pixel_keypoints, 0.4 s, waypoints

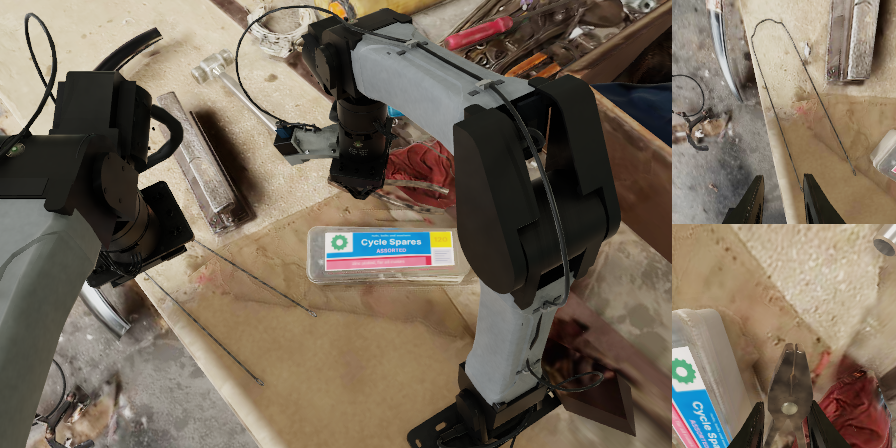R 37 -57 717, 4 48 88, 20 -86 46, 33. L -205 28 556, -15 23 96, 85 -46 25, 30. Camera 681, 0 -46 -89

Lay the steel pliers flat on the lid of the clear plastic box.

R519356367523461396521419390 L286501501336521502290555500
